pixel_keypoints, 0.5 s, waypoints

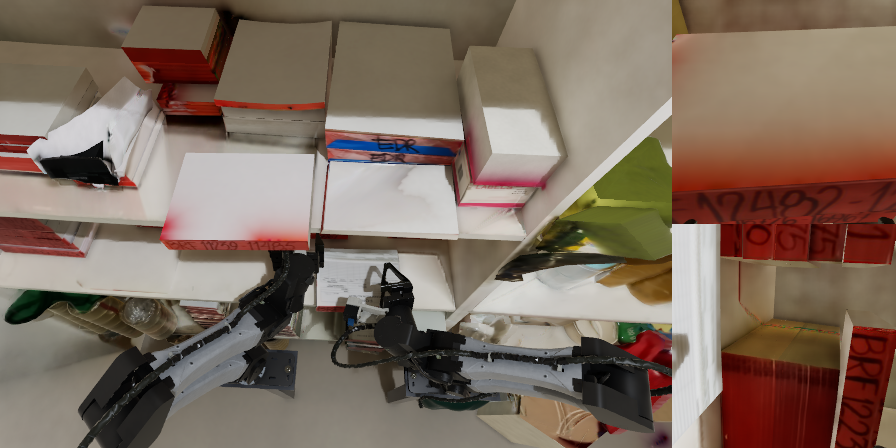R 117 125 808, -15 -70 70, -5 -70 -72, 83. L -84 24 823, 4 -70 72, 100 5 -1, 78. Camera 887, 1 -48 -87

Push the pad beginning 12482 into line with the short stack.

R564653501550601503552560496 L460545519488487512444484514
